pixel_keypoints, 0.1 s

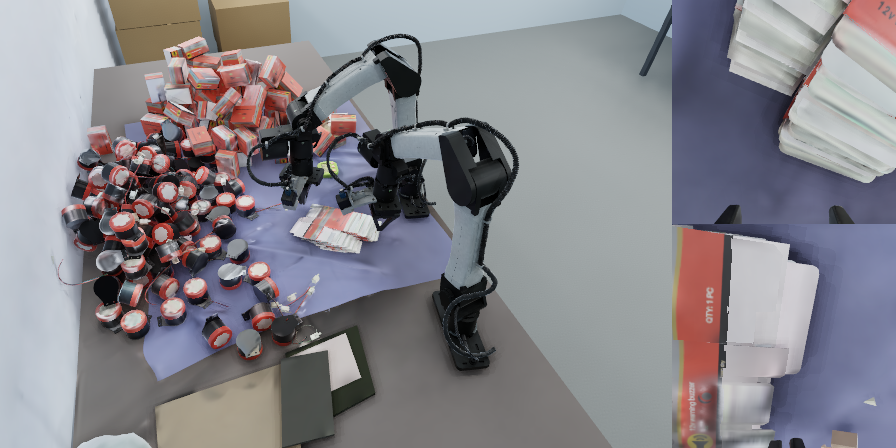R -88 -64 1255, -2 77 64, -96 -18 19, 4. L 106 -8 1186, -10 69 71, -17 -72 67, 39. Camera 886, 0 -73 -69

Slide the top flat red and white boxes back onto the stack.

R456414495462470499457469498 L560440515546478517546506512
